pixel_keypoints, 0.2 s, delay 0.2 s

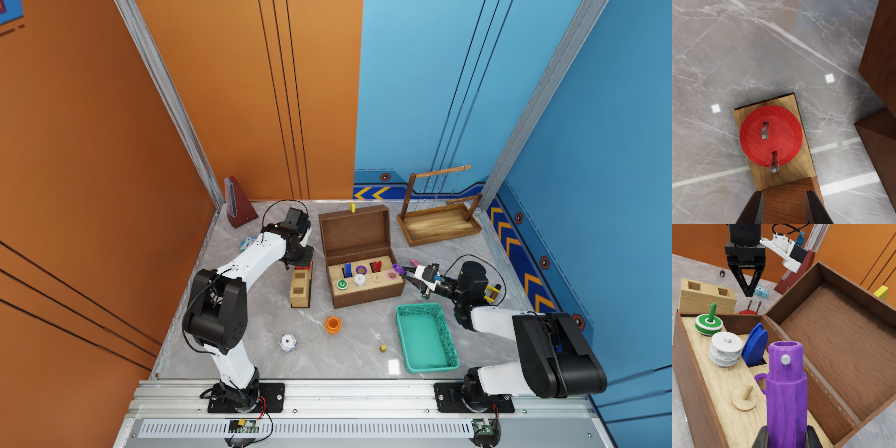R 205 145 829, -87 -28 40, 38 -90 21, 19. L -116 121 922, 11 36 93, 96 19 -19, 25. Camera 879, -1 -65 -76

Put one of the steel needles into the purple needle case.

R609593497567575499569566494 L456539508470555509460551506
